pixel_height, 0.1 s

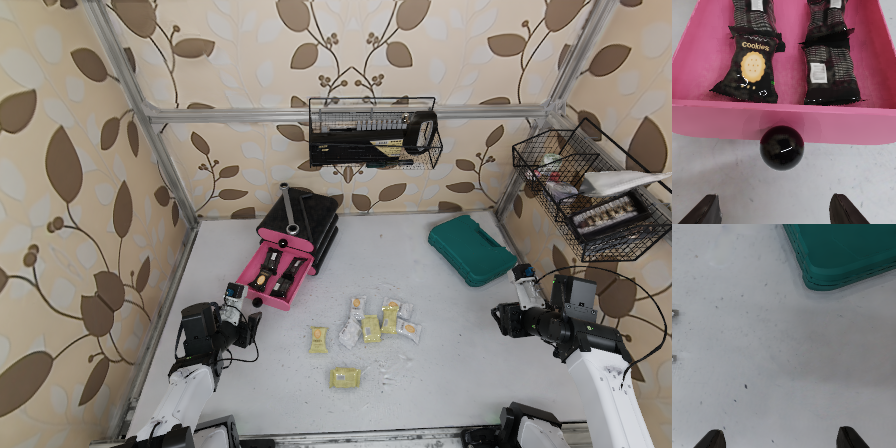R 401 689 378, -8 76 64, 99 0 12, 55. L -231 761 413, 26 55 80, 95 0 -31, 56. Camera 870, 0 72 69, 100 0 0

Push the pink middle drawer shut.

R508311180500500500501 L249314107500502500501
